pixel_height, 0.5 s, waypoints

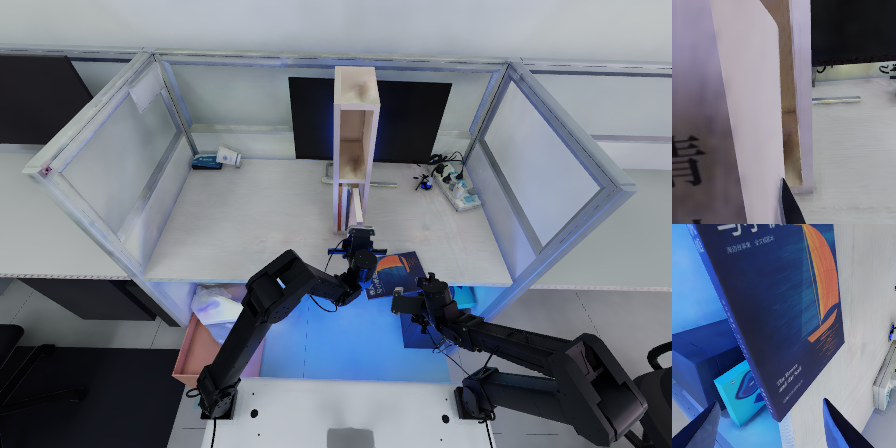R 262 810 406, -8 68 73, 11 -73 68, 62. L 76 732 569, -2 11 99, 100 3 2, 21. Camera 863, 2 77 64, 100 -2 0

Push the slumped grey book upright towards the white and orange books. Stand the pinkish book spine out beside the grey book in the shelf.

R408297053517476486499 L355216142503502495479
